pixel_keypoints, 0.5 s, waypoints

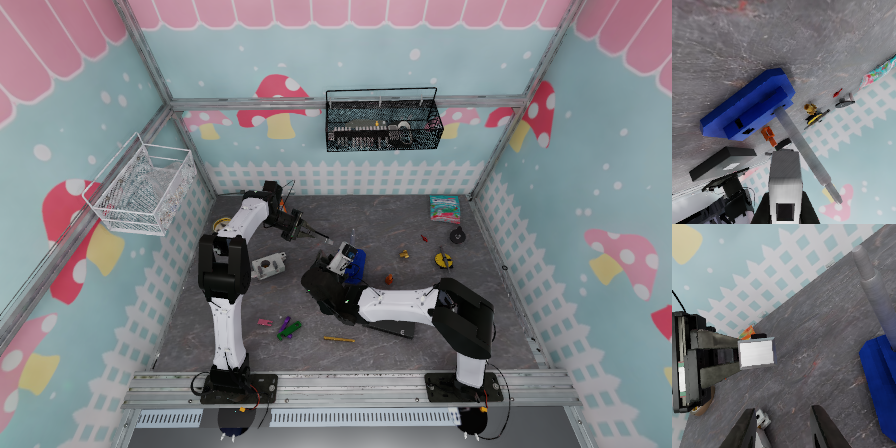R -32 97 832, -11 -57 81, 78 45 42, 35. L -79 32 926, 78 37 50, 40 -91 4, 14. Camera 876, 0 -63 -78

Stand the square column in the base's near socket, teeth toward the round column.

R493592500481541498498554502 L447503517480522508478530505
